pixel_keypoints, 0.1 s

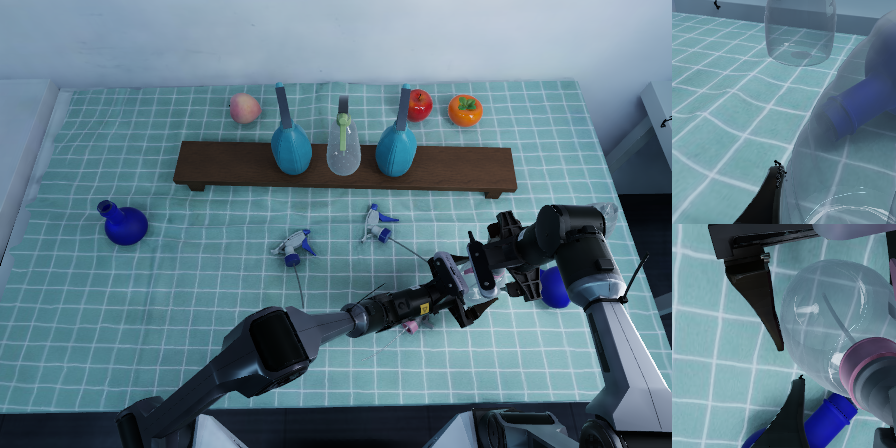R 288 71 728, 1 30 95, -20 -93 29, 71. L 285 112 829, 92 -24 31, 36 84 -41, 85. Camera 857, -2 -43 -90

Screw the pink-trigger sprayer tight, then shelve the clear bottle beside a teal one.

R688533523669602513652525521 L591611500651606510635563490
